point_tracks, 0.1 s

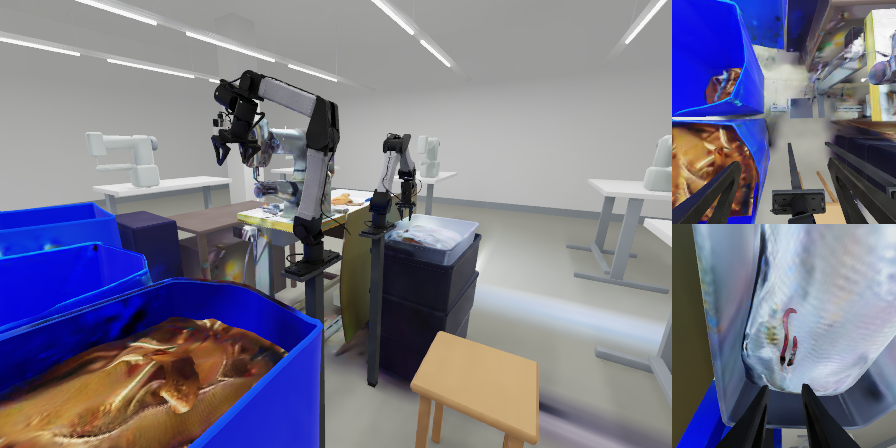R 372 -29 1592, 3 98 17, 92 4 -38, 36. L -329 -203 951, -41 78 48, 55 -21 81, 92. Camera 369, 0 -97 -26
0: (406.2, 195.9, 1.571)
1: (400.6, 218.3, 1.602)
2: (411.3, 218.7, 1.581)
10: (242.3, 124.9, 0.894)
11: (246.5, 159.6, 0.997)
12: (217.3, 160.9, 0.906)

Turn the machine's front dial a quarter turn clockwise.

0: (404.2, 189.1, 1.542)
1: (397.8, 210.5, 1.597)
2: (408.5, 210.7, 1.587)
10: (242.3, 124.9, 0.894)
11: (246.6, 159.6, 0.997)
12: (217.3, 160.9, 0.906)
